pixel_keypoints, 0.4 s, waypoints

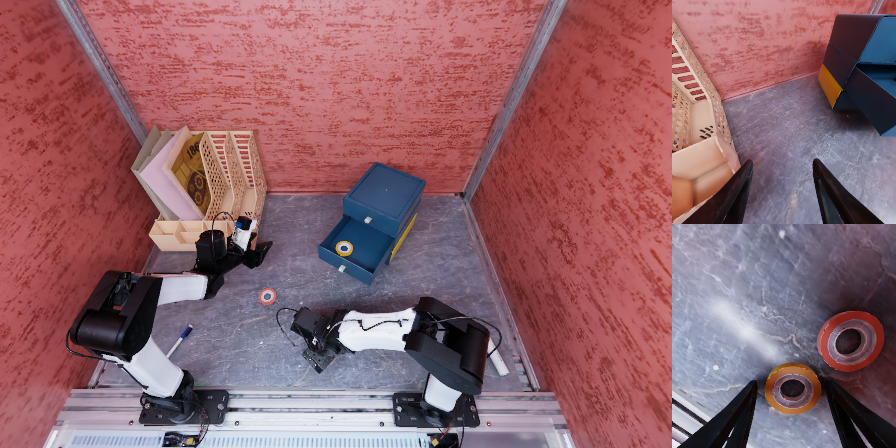R -33 346 837, -16 50 85, 68 -57 47, 68. L -230 50 935, 51 -37 78, 84 41 -35, 59. Camera 881, 0 -64 -77

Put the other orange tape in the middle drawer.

R495676500481700508496676492 L396551500437534498415515502
